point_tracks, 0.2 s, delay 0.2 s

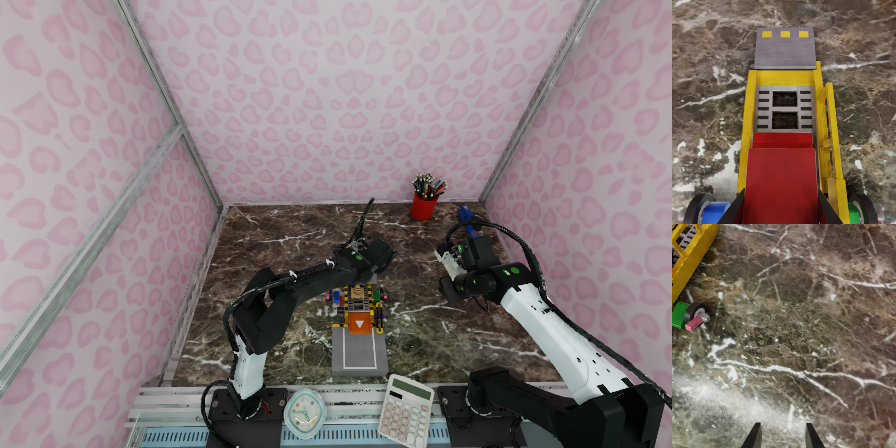R 308 179 780, -13 29 95, 94 -28 21, 28. L 67 154 890, 1 15 99, 100 -1 -1, 40. Camera 876, -2 -65 -76
0: (470.8, 284.1, 0.667)
1: (438.3, 290.6, 0.775)
2: (453.0, 285.0, 0.786)
10: (359.7, 272.8, 0.771)
11: (366.4, 272.0, 0.890)
12: (347.7, 272.1, 0.890)

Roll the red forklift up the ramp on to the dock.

0: (470.8, 284.1, 0.667)
1: (438.4, 290.6, 0.775)
2: (452.9, 285.0, 0.786)
10: (361.0, 283.1, 0.744)
11: (365.6, 280.8, 0.863)
12: (350.5, 280.7, 0.863)
